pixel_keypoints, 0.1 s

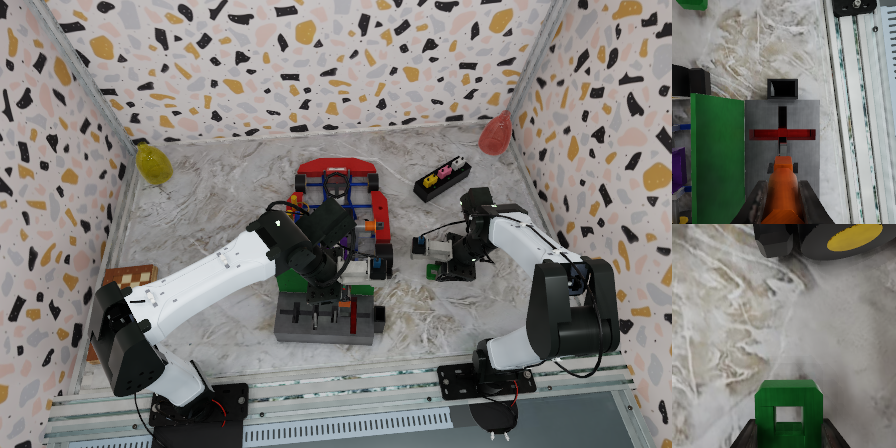R 245 111 942, -33 49 81, 12 -83 55, 36. L 18 134 778, 45 51 73, -5 83 -55, 19. Camera 910, -2 -54 -84

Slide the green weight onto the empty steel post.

R633535489598579491599555486 L480564508509613512510595502
